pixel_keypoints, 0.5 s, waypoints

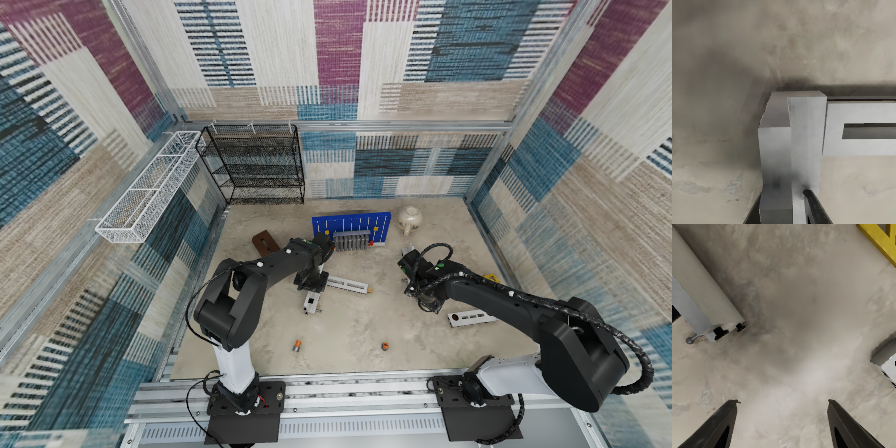R 281 238 759, 21 43 88, 79 46 -41, 63. L -77 226 813, 2 62 78, 97 18 -17, 26. Camera 799, -1 -63 -77

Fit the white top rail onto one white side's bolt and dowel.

R609614486602607486625644450 L474575507482600507473597505
